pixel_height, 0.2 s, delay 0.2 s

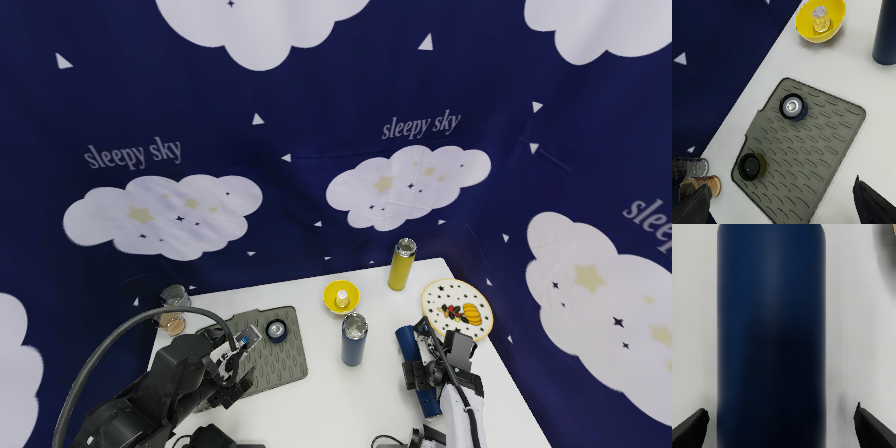R 233 822 257, -6 90 44, 98 -2 18, 91. L -211 604 217, 20 70 69, 68 40 -61, 91. Camera 865, 0 72 70, 100 0 0

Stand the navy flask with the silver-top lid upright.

R420374030496500501501 L235353261500500500501
